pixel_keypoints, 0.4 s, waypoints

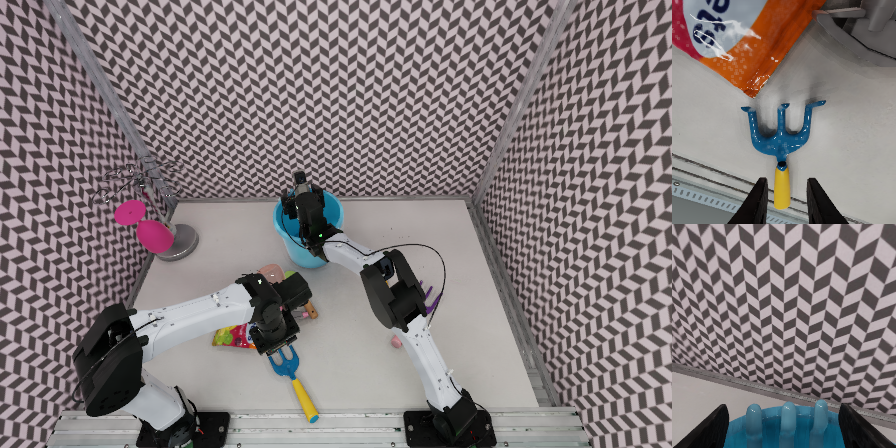R -112 -104 966, -27 -66 70, 96 -23 16, 77. L -137 302 785, 5 69 73, 84 -42 34, 29. Camera 881, -1 -64 -77

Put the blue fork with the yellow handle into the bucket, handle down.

R472486495446454495480443497 L434650585451679566437691570
